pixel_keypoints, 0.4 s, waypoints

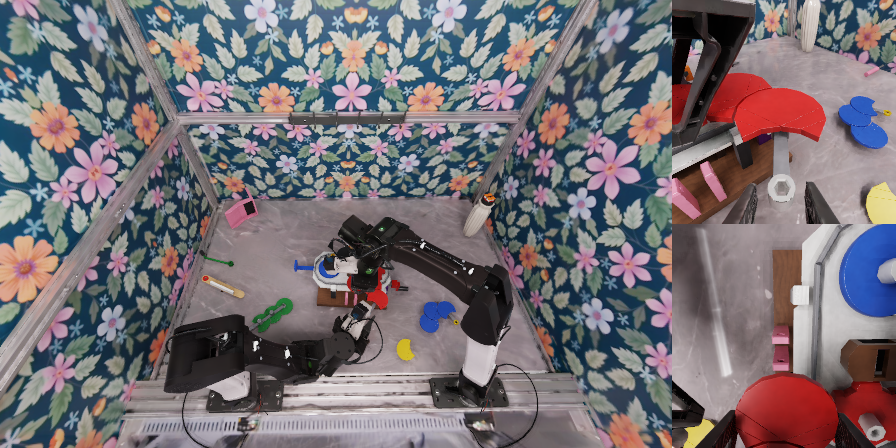R 66 170 800, -18 61 77, 10 -77 63, 59. L 87 260 770, 62 -40 68, 77 49 -41, 31. Camera 883, 0 -64 -77

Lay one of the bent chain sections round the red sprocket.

R534556500522603504523571497 L506681497540645493524626498
